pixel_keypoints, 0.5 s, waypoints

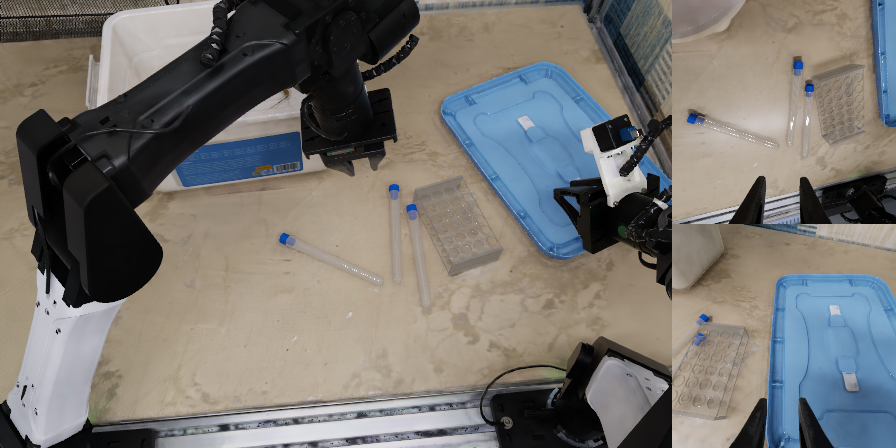R 300 -41 716, -36 -36 86, 90 -37 22, 24. L 31 -73 675, 23 44 87, 97 -17 -17, 25. Camera 714, 0 -51 -86

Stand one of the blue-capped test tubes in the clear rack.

L583432590597505581566510574
